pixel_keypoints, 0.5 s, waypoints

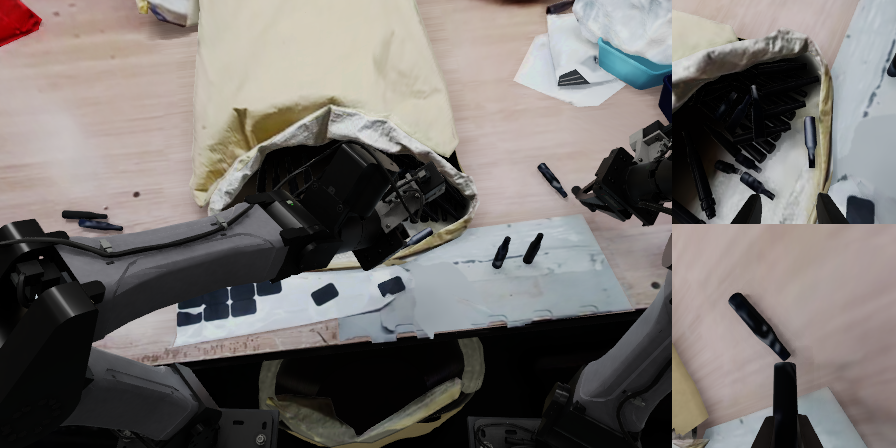R 387 -42 788, -28 10 95, 79 60 17, 14. L 77 -4 714, 50 -7 86, 50 83 -23, 36. Camera 717, -6 -54 -84

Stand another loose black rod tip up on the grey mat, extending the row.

R826437446745476445751494433 L409428455452487480441426478
